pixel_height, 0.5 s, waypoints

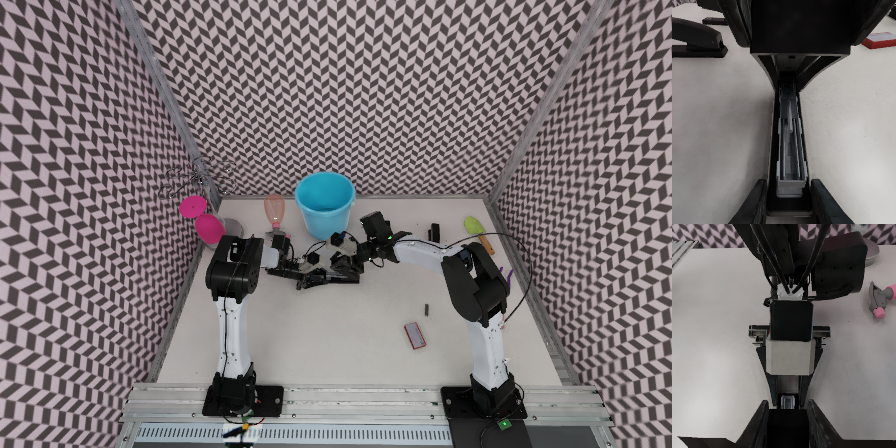R -19 779 483, -85 53 -1, -1 1 100, 28. L -51 872 483, 92 38 -3, -2 -2 -100, 31. Camera 885, -1 77 64, 100 2 0

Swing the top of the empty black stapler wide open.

R360259128501503500496 L325278012500499500488
